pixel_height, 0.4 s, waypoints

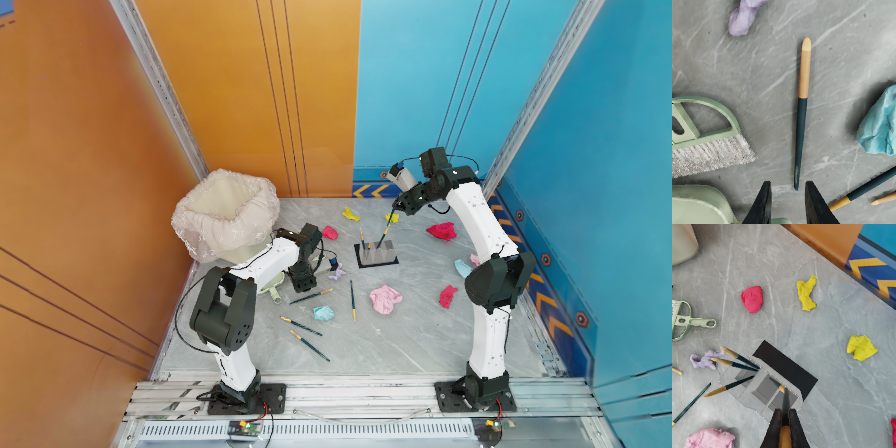R 187 625 604, -48 79 39, 71 9 70, 6. L -105 802 418, 2 100 4, 37 2 -93, 23. Camera 867, 0 76 65, 100 1 0

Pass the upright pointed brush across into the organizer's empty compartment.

R397210230495498496494 L303290058495500504501
